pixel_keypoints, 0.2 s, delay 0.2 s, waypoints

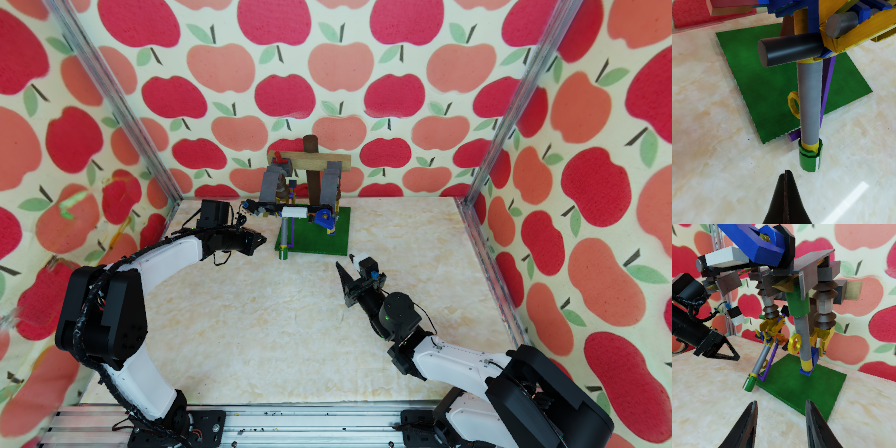R 26 95 677, -52 -69 51, 86 -40 33, 36. L -225 49 853, 49 5 87, 83 26 -49, 0. Camera 798, 0 -65 -76

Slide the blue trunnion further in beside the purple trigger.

R540620499500568499521550502 L371523408412523419406521420
